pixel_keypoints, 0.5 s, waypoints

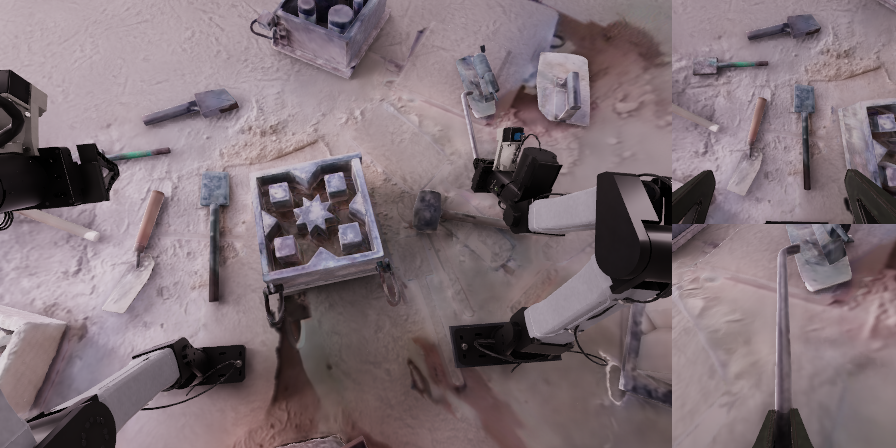R 342 -146 820, -14 -58 81, 98 0 17, 11. L -348 -67 463, -4 -23 97, 99 -10 2, 92. Camera 773, 0 -28 -96

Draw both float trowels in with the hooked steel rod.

R664431525633396518639393514 L161441499285419500201432499
